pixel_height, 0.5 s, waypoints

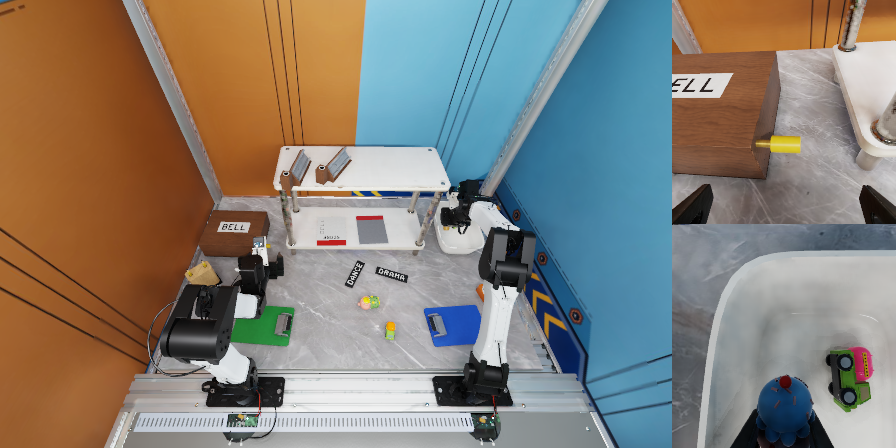R 444 807 716, 1 86 51, 100 1 -4, 29. L -234 782 531, -8 37 93, 99 9 5, 96. Camera 863, 1 76 65, 100 -1 0

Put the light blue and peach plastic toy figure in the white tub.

R447218049508503498471 L264255081
